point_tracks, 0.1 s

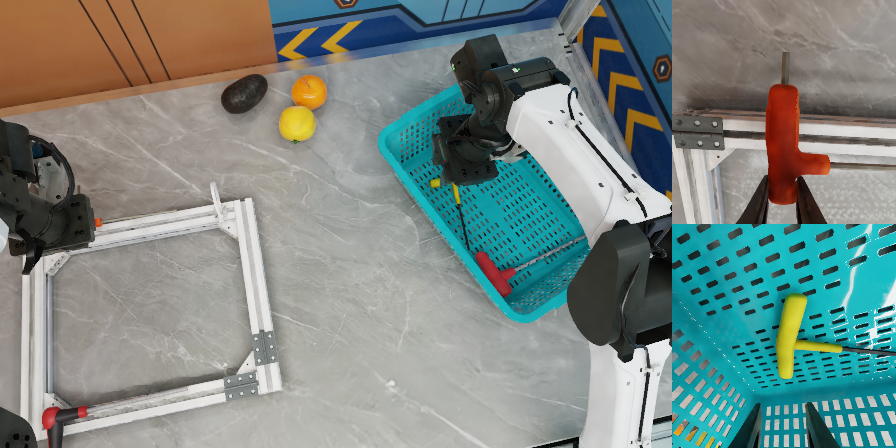R 171 -83 794, -20 29 94, 22 94 -25, 31. L -376 16 733, -5 18 98, 97 -21 8, 20. Camera 774, 1 -35 -94
0: (479.1, 137.0, 0.682)
1: (439.5, 156.8, 0.800)
2: (448.3, 186.4, 0.787)
10: (34.7, 219.6, 0.615)
11: (93.4, 232.3, 0.734)
12: (65.3, 238.0, 0.731)

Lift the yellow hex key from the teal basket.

0: (479.6, 137.4, 0.681)
1: (440.0, 157.7, 0.800)
2: (449.0, 187.2, 0.787)
10: (38.6, 225.5, 0.621)
11: (88.7, 241.4, 0.739)
12: (74.8, 244.3, 0.737)
